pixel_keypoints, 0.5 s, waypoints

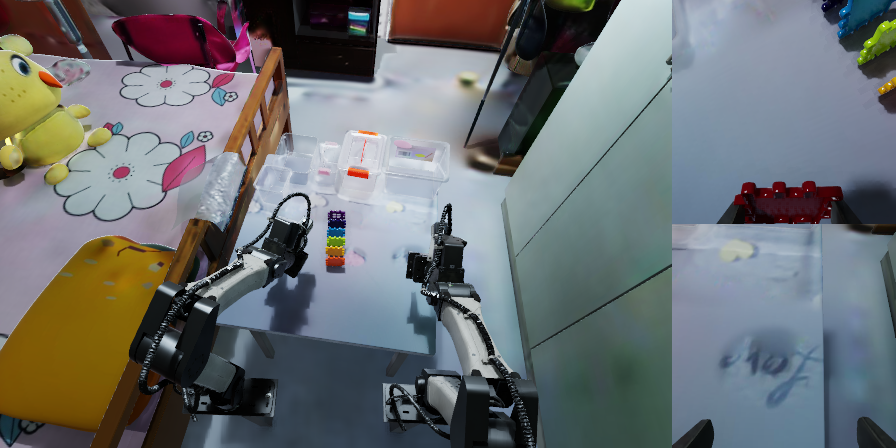R 239 92 923, 7 -20 98, 100 8 -6, 81. L -122 80 978, 9 -2 100, 85 53 -6, 48. Camera 934, 0 -55 -83

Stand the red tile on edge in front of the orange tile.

R603571488570543486613545490 L471584456487542447465538443
